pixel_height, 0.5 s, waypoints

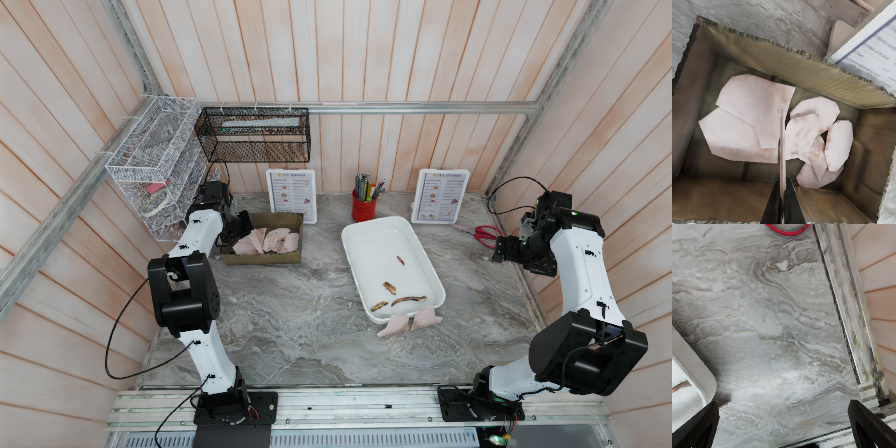R 463 680 409, 9 97 24, 94 0 -35, 94. L -289 757 581, 14 88 46, 92 -29 27, 3. Camera 879, -1 78 63, 100 1 0

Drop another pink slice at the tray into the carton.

R514264199500500500501 L247227130507504500497
